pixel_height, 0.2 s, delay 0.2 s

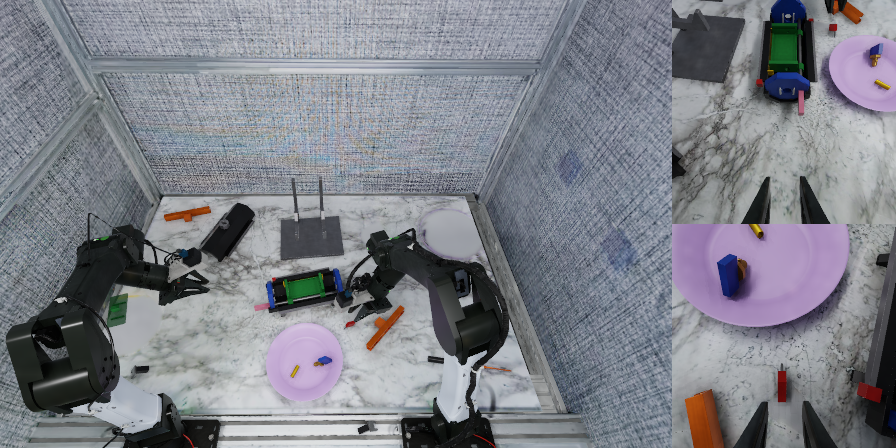R 54 828 395, -51 81 -27, -50 -2 87, 26. L -318 726 417, 70 68 20, 25 2 -97, 20. Camera 887, 0 76 65, 100 -1 0

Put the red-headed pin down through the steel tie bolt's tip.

R355316053498499497499 L203286170498500496500
